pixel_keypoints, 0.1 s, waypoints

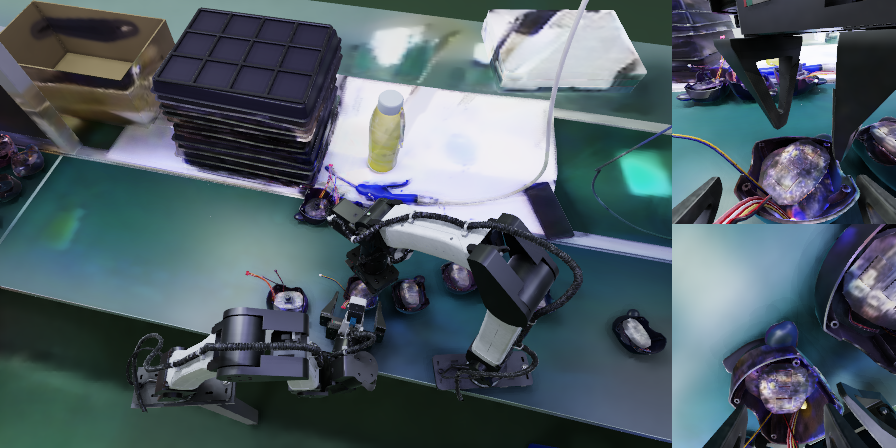R 73 132 917, -2 58 82, 57 68 -46, 52. L 48 175 919, 23 -77 59, 97 22 -9, 93. Camera 925, -1 -50 -86

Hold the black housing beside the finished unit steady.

R538548492522570492540604498 L511689502547624501502605504
